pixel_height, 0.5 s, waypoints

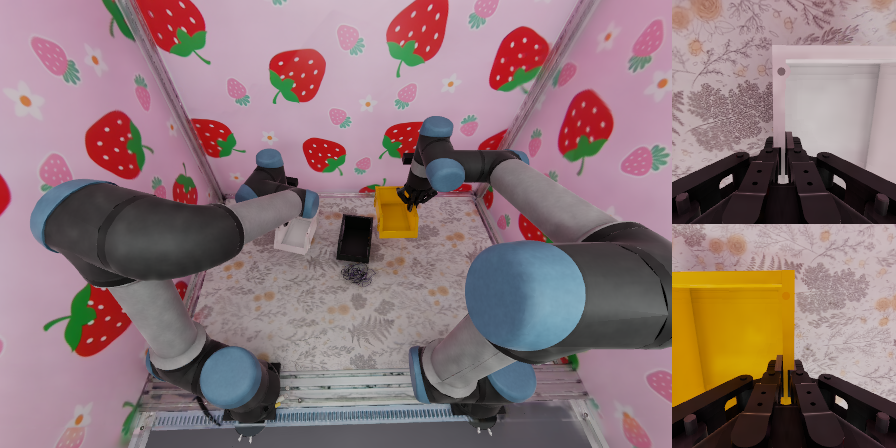R 248 657 605, 0 100 0, 100 0 1, 3. L -197 780 643, 0 100 -1, 97 0 -25, 3. Camera 895, 0 78 63, 100 0 0

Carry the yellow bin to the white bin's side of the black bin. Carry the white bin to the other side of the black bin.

R412207238500500500498 L234203219501469500497
